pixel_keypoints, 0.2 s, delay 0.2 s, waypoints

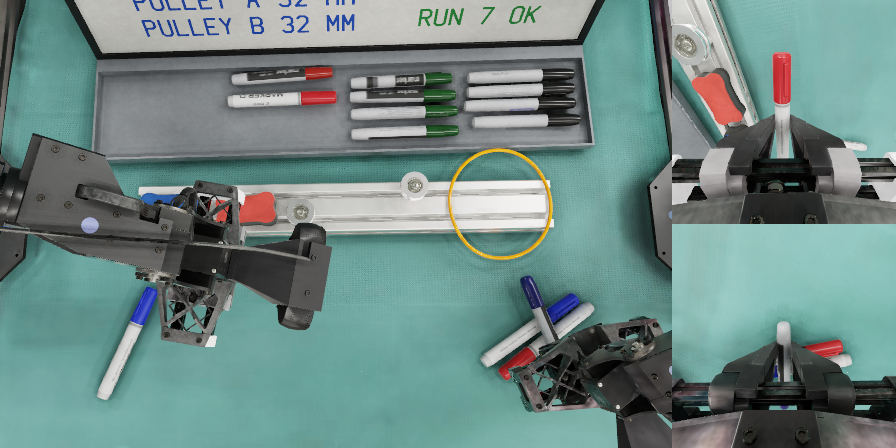R 260 155 639, 3 18 98, -93 36 -4, 12. L -127 51 601, -1 18 98, -17 97 -18, 13. Camera 681, -1 -20 -98

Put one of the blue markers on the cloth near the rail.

R791714422745697436728708437 L356549500381584502385558498
